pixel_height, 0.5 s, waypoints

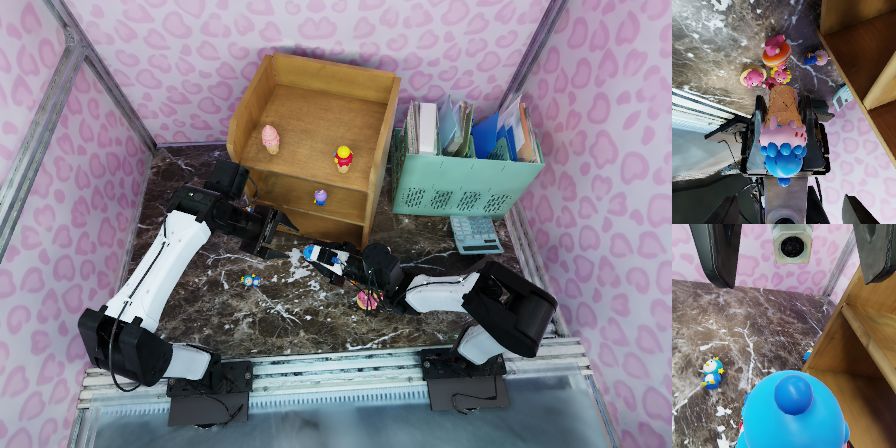R -62 802 352, -89 17 41, 34 -33 88, 34. L -111 725 347, 69 72 1, 33 -33 88, 55. Camera 972, -1 88 47, 100 1 0

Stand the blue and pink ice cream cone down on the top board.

R313254169500500499466 L288242247498501500501
